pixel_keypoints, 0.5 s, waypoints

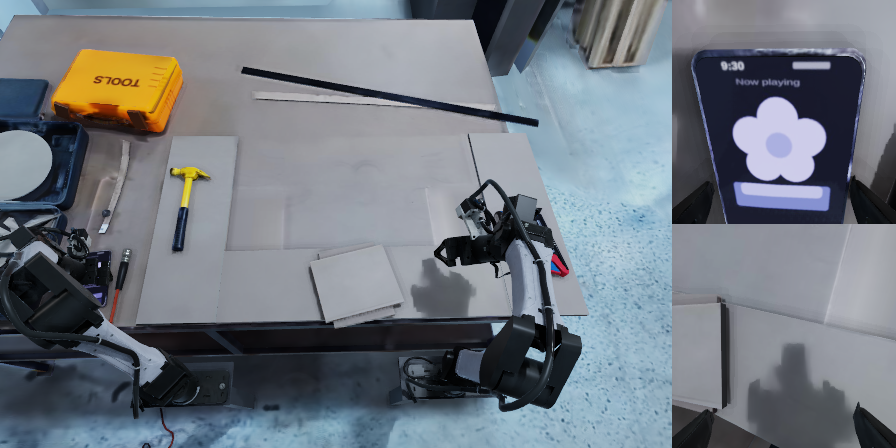R 284 65 925, -38 11 92, 92 -9 39, 91. L -643 147 1005, -13 32 94, 98 -9 16, 91. Camera 985, 1 -47 -89

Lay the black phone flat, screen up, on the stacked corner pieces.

R654536500597544498636536501 L221572500275580497228590505
